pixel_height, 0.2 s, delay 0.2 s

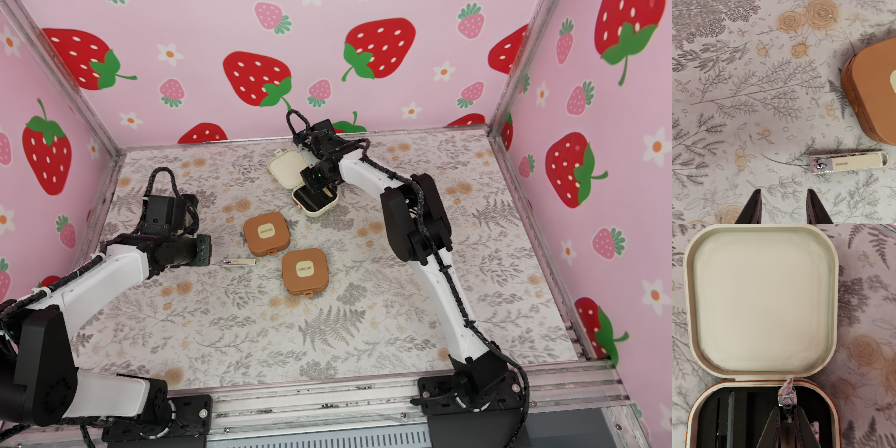R -78 803 687, -37 81 46, 77 0 63, 10. L -323 759 445, 2 86 52, 100 0 -4, 28. Camera 849, -2 83 56, 100 2 0

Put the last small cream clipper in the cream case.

R317185034497500499495 L200249090500500500501
